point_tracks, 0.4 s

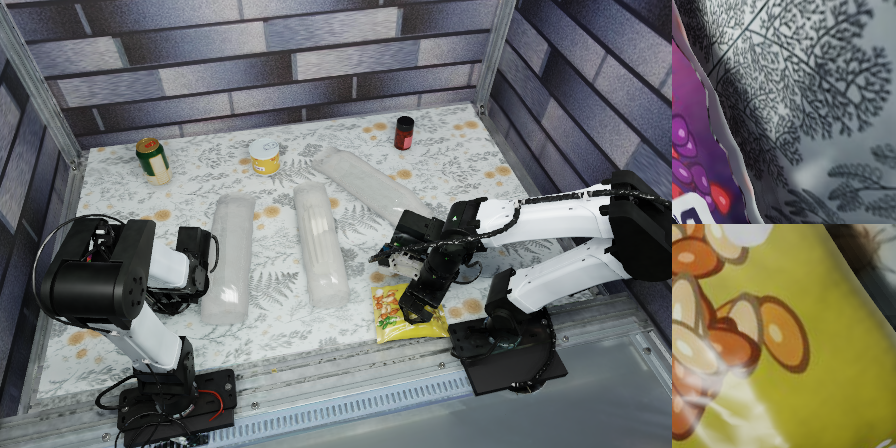R 168 156 941, -15 64 76, 52 -60 61, 94. L -397 138 968, -76 17 62, 52 73 44, 34. Camera 851, 0 -65 -76
0: (439.2, 268.5, 0.850)
1: (407.8, 323.2, 0.906)
2: (431.4, 283.2, 0.975)
10: (174.5, 286.1, 0.893)
11: (151.5, 299.9, 0.980)
12: (133.0, 282.5, 0.956)

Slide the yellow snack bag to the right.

0: (461.3, 250.5, 0.887)
1: (436.0, 305.3, 0.947)
2: (454.5, 264.7, 1.013)
10: (163.2, 283.5, 0.845)
11: (142.8, 301.3, 0.933)
12: (120.7, 284.7, 0.908)
